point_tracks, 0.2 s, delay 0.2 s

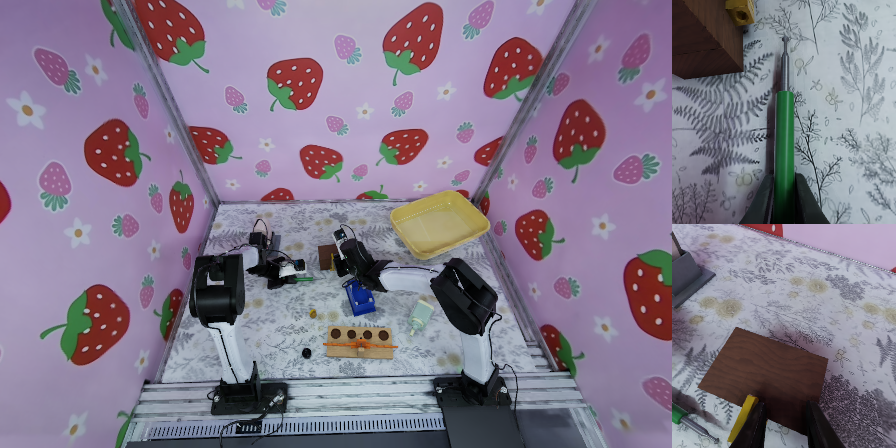R 15 109 978, -38 -18 91, 88 -38 29, 28. L -153 198 997, 59 41 70, 6 84 -54, 13. Camera 911, 0 -64 -77
0: (355.3, 265.9, 0.869)
1: (334.3, 257.9, 0.971)
2: (346.2, 252.3, 0.985)
10: (267.6, 269.5, 0.913)
11: (292.9, 284.0, 0.987)
12: (293.2, 275.2, 1.006)

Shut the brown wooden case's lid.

0: (354.9, 264.9, 0.866)
1: (333.2, 256.2, 0.966)
2: (345.3, 250.7, 0.981)
10: (266.1, 264.6, 0.910)
11: (292.0, 275.3, 0.993)
12: (292.0, 269.9, 1.002)
